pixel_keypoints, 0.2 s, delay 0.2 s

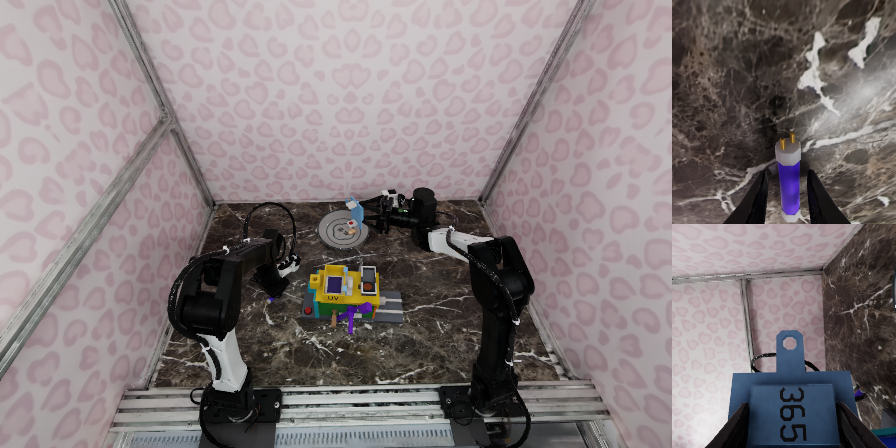R 82 -38 900, -95 -16 26, 7 71 70, 56. L -197 223 943, 1 65 76, 76 48 -43, 30. Camera 874, 0 -66 -75

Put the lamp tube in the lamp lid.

R565491500526475516526488485 L433576502446613499434597504
